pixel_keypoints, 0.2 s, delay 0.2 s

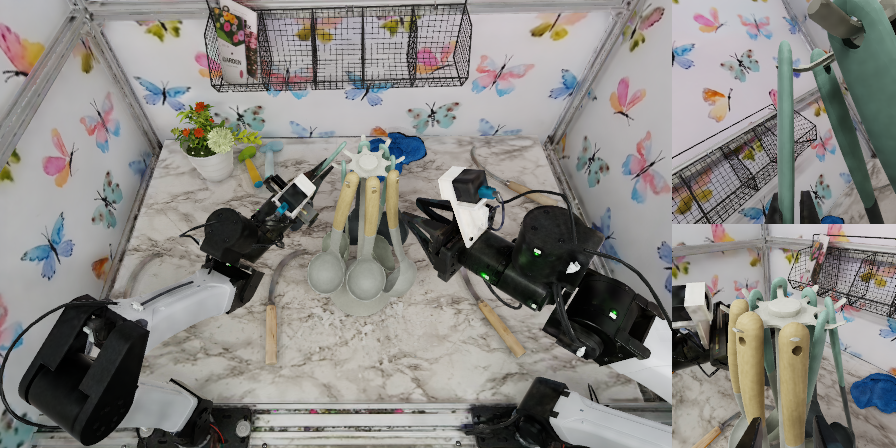R 113 -16 560, -69 -48 54, 71 -58 39, 29. L -19 -94 655, 69 -72 4, 71 69 11, 7. Camera 835, -2 -56 -83

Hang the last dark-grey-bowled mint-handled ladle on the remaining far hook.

R657550500568500499592467502 L443500504498429502489417505
